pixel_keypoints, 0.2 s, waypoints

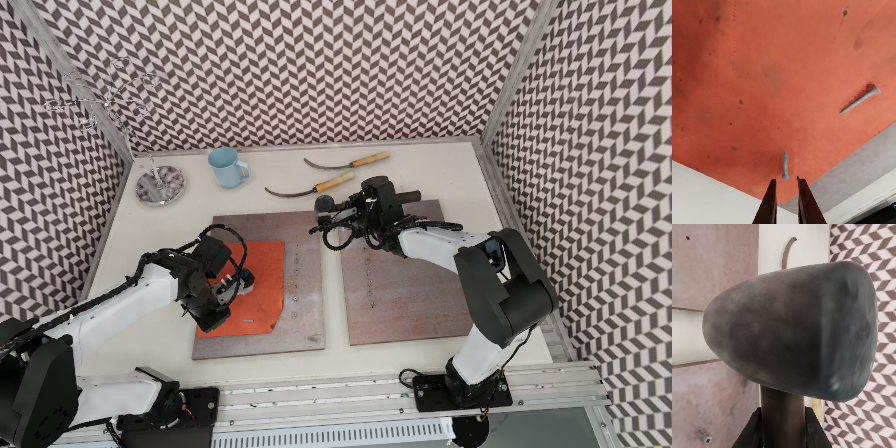R 27 -42 891, -46 -25 85, -11 -94 -33, 24. L -274 215 810, 0 55 84, 66 63 -41, 14. Camera 847, -1 -54 -84

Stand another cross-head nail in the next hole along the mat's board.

R537492500512481496510470505 L368615523387649522381636518
